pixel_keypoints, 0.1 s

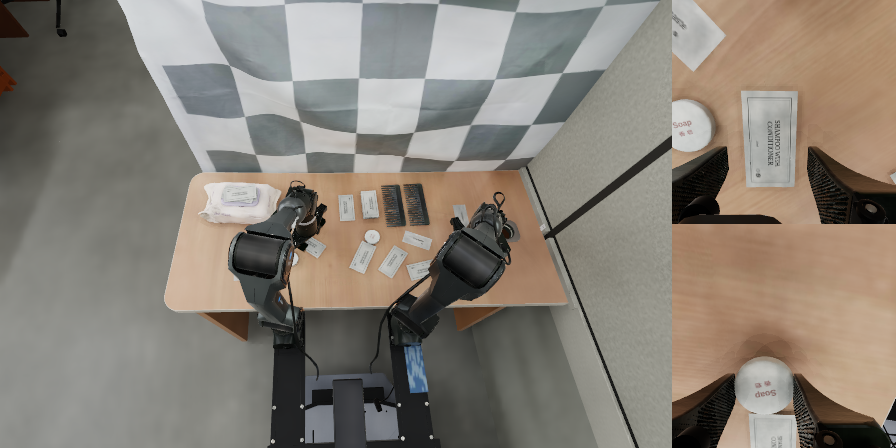R 345 91 968, -1 47 88, 23 86 -45, 42. L -80 44 992, 0 46 89, 56 -74 38, 60. Camera 940, 0 -46 -89

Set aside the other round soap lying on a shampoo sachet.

R634524510617537507623563511 L469497513482508513464542509
